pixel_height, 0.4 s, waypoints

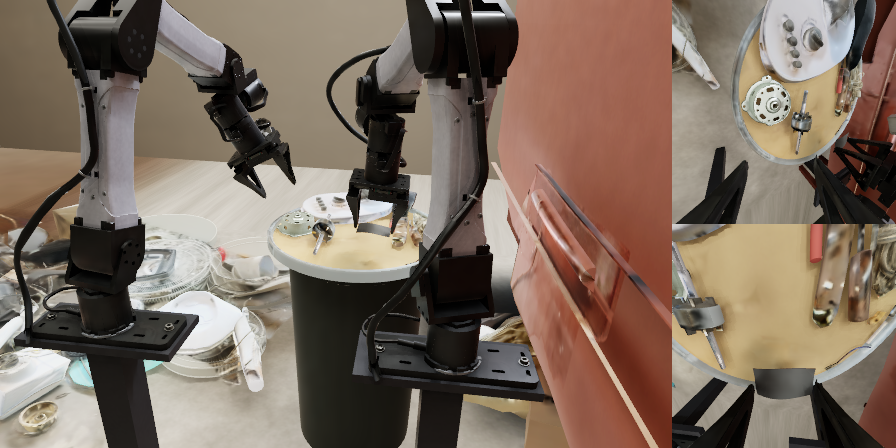R 70 334 808, -7 99 10, 98 8 -16, 59. L -115 294 909, 49 87 7, 87 -47 -15, 63. Camera 404, 0 38 92, 100 0 0

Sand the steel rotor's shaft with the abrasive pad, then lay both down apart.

R375247019501507491459 L280166150503512476499
